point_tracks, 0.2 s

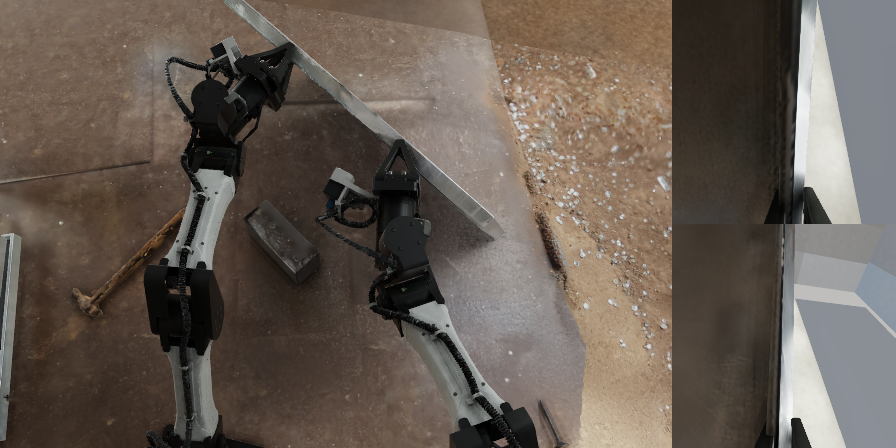R 101 -119 820, 8 -96 27, -18 -28 -94, 9. L -81 -298 899, 63 -76 15, -15 -31 -94, 11. Camera 1081, 0 -40 -91
0: (395.8, 221.7, 0.787)
1: (400.3, 152.7, 0.834)
2: (399.1, 144.9, 0.806)
10: (243.5, 102.1, 0.881)
11: (286.9, 46.1, 0.885)
12: (291.1, 57.2, 0.914)

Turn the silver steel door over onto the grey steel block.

0: (395.9, 221.7, 0.786)
1: (400.2, 151.7, 0.829)
2: (399.3, 144.9, 0.804)
10: (242.8, 102.0, 0.876)
11: (287.2, 46.4, 0.879)
12: (290.9, 56.0, 0.905)
